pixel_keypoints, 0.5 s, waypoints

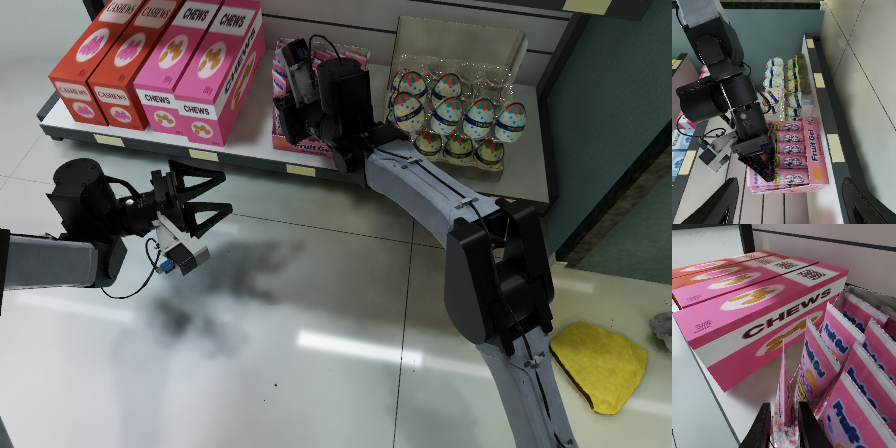R -89 -211 773, -61 -45 65, 78 -49 38, 21. L -176 -45 695, 94 -25 25, -7 57 82, 76. Camera 641, 4 -56 -83

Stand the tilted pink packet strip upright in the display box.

R495310428437285429461269433 L305484500390484503382423498
